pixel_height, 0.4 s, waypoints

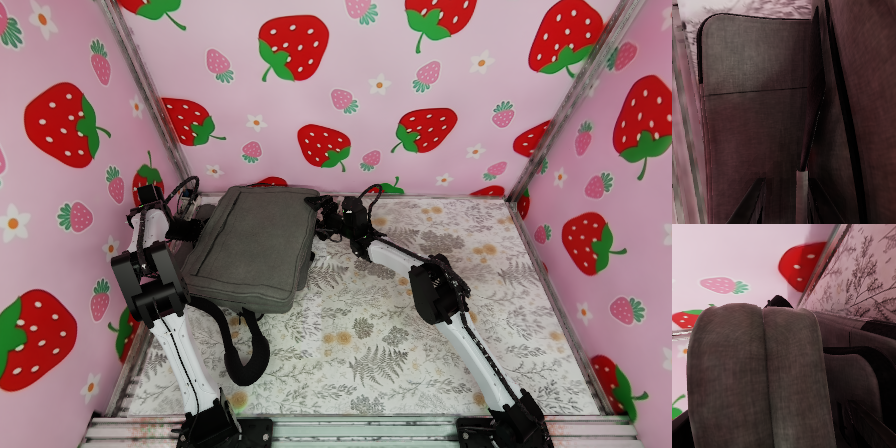R -64 777 706, -78 19 59, 11 98 -16, 88. L -400 804 639, 21 83 52, 97 -11 -22, 26. Camera 879, 2 76 65, 100 -2 0

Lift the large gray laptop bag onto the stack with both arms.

R306218100500487491503 L195239094488496483501
